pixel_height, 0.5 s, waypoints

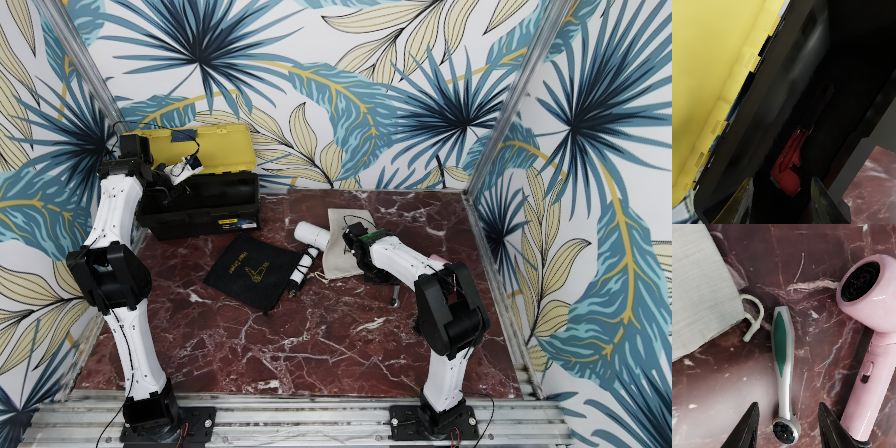R 177 818 458, 47 85 23, 88 -42 -23, 38. L -428 692 675, 18 79 59, 61 38 -70, 40. Camera 886, 2 78 62, 100 -2 0

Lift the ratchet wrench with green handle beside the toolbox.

R395289025500500500499 L184186196504500498501
